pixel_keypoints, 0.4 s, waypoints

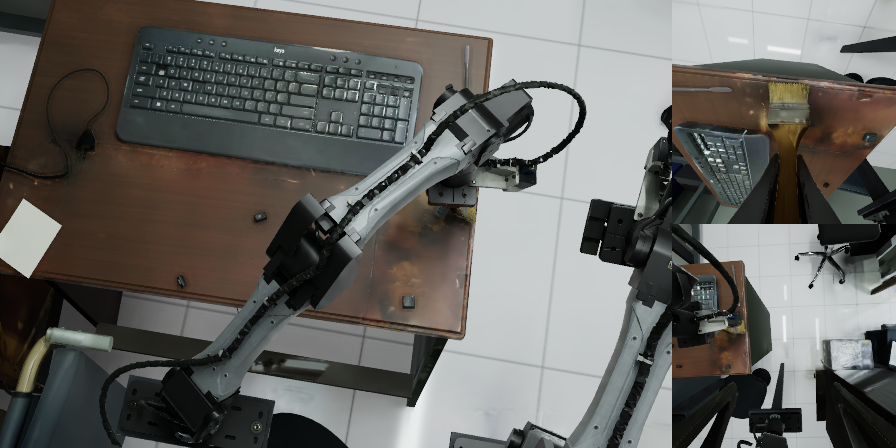R 353 6 1211, 8 -15 98, 98 19 -5, 93. L 153 -51 1454, -4 27 96, -4 96 -27, 20. Camera 1467, 0 -30 -95

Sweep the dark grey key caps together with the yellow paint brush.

R819534500 L618409503606465503605444500
